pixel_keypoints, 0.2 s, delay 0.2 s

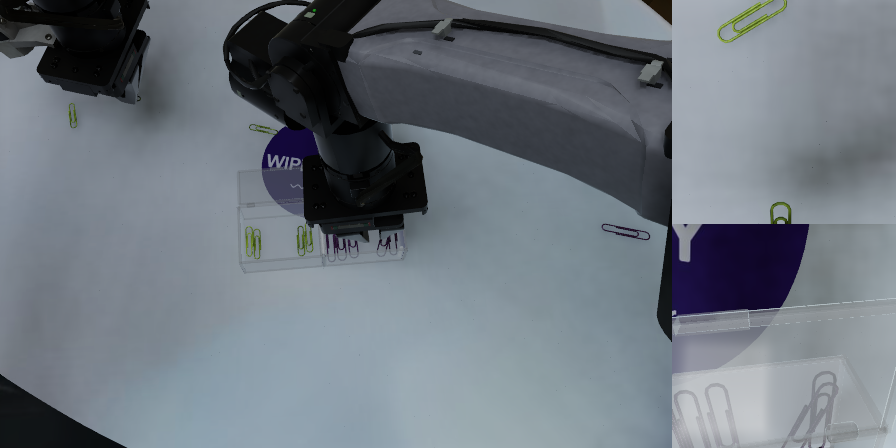R 36 4 573, 15 46 88, 99 -12 -10, 13. L -212 -135 597, -1 37 93, 22 -91 36, 7. Camera 567, 0 -36 -93

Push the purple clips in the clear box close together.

R540390497528515486568508487 L245175500295287499288314501
